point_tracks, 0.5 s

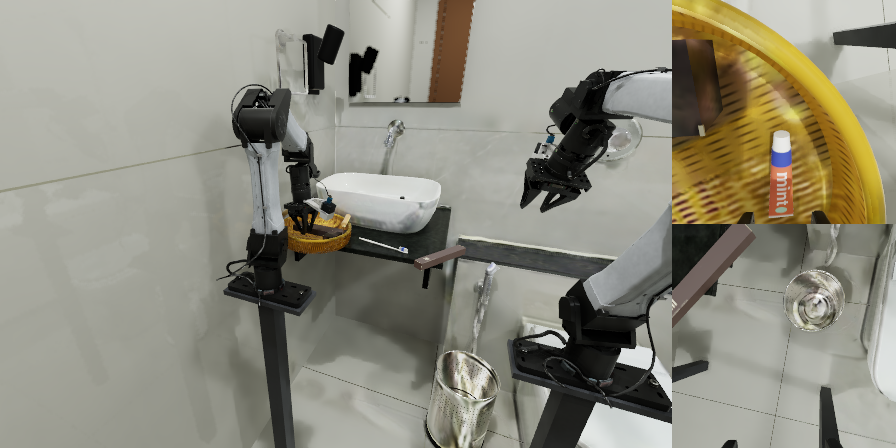R 426 -41 645, -6 68 73, 96 24 -14, 39. L -93 17 928, 8 95 29, -60 28 -75, 27. Camera 429, 0 -93 -38
0: (569.9, 158.0, 0.557)
1: (520.0, 201.6, 0.649)
2: (549.0, 207.9, 0.641)
10: (301.4, 191.1, 0.893)
11: (300.7, 231.6, 0.910)
12: (310.9, 227.2, 0.945)

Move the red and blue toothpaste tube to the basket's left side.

0: (569.9, 157.9, 0.557)
1: (519.8, 201.5, 0.649)
2: (549.2, 207.9, 0.641)
10: (300.4, 190.4, 0.893)
11: (299.1, 230.6, 0.914)
12: (309.3, 226.2, 0.948)
